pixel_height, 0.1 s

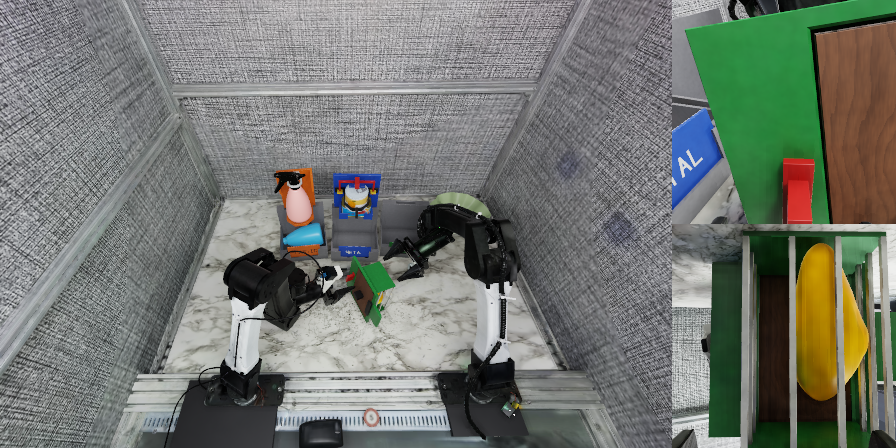R 169 739 467, -83 40 -38, 41 -1 -91, 79. L 23 781 451, 91 12 40, 38 17 -91, 58. Camera 856, -1 75 66, 100 2 0

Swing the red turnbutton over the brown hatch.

R394268117500500500501 L347279078500500500501
